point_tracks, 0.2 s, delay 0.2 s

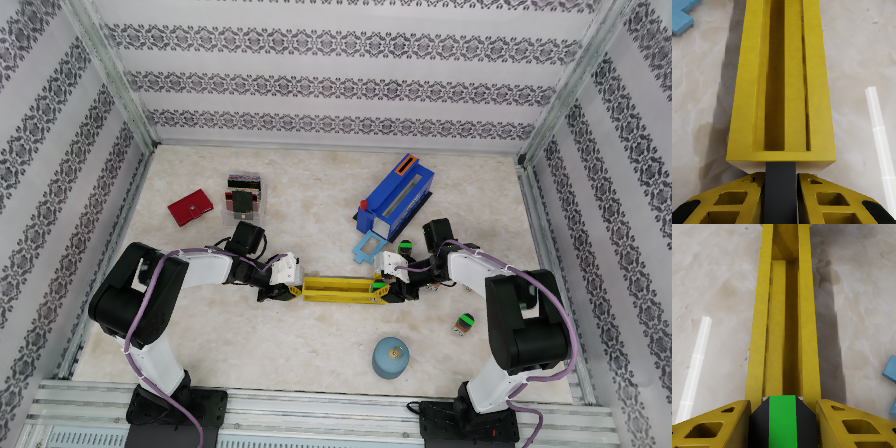R 100 144 959, -79 31 54, 1 -86 51, 30. L -93 155 994, 75 37 55, -4 86 -51, 12. Camera 954, 1 -53 -85
0: (425.3, 273.1, 0.895)
1: (379.3, 295.6, 0.947)
2: (378.5, 275.7, 0.972)
10: (254.7, 273.3, 0.928)
11: (296.8, 294.5, 0.986)
12: (298.0, 282.1, 1.002)

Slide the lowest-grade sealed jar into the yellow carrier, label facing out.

0: (416.5, 272.4, 0.897)
1: (369.5, 288.5, 0.951)
2: (369.1, 280.5, 0.961)
10: (254.4, 273.3, 0.928)
11: (296.8, 292.2, 0.989)
12: (297.5, 284.4, 0.999)
